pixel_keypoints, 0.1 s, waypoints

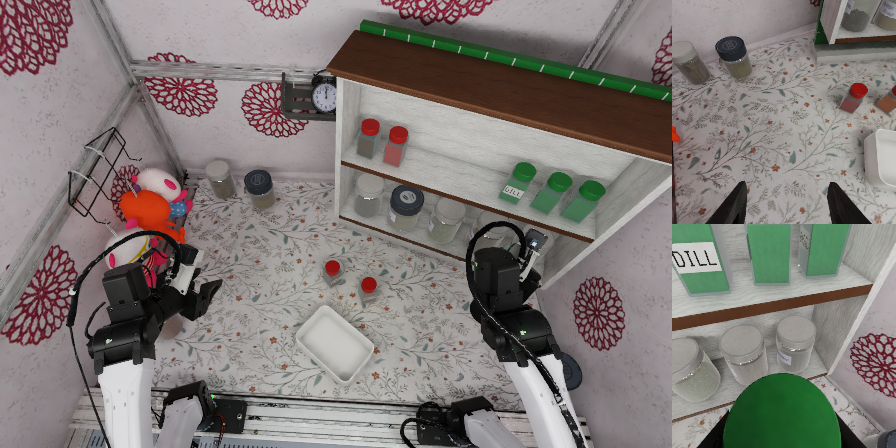R 359 74 727, 58 -37 73, 77 53 -34, 54. L -282 119 779, 37 -29 88, 88 40 -24, 57. Camera 982, 1 -57 -82

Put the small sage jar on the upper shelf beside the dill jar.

R643558456646507459668525471 L328622501387594500357569502
